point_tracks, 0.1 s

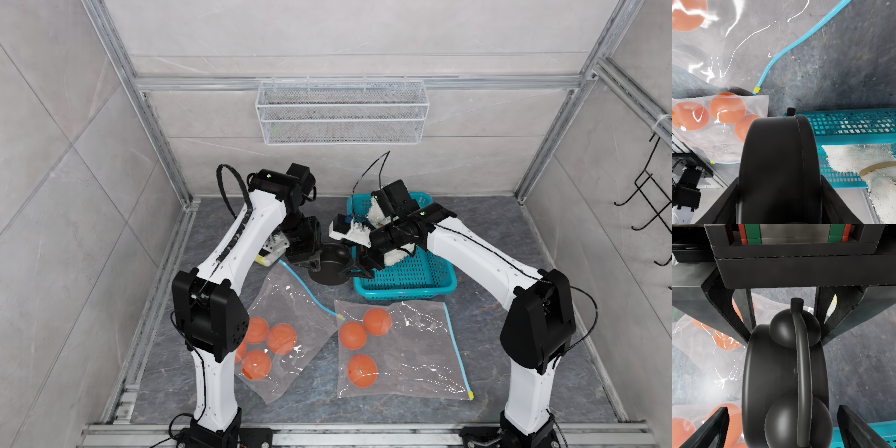R 20 80 818, -76 41 51, 4 -75 66, 79. L -47 79 824, 33 62 71, 3 -76 65, 52. Camera 889, 0 -64 -77
0: (387.2, 238.5, 0.757)
1: (343.9, 276.5, 0.786)
2: (344.9, 241.7, 0.851)
10: (294.4, 226.4, 0.739)
11: (316.8, 245.6, 0.847)
12: (314.8, 270.9, 0.800)

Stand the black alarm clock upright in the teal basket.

0: (386.5, 239.1, 0.761)
1: (343.3, 276.8, 0.790)
2: (344.4, 241.8, 0.855)
10: (294.4, 226.4, 0.739)
11: (316.2, 252.6, 0.834)
12: (315.4, 263.5, 0.814)
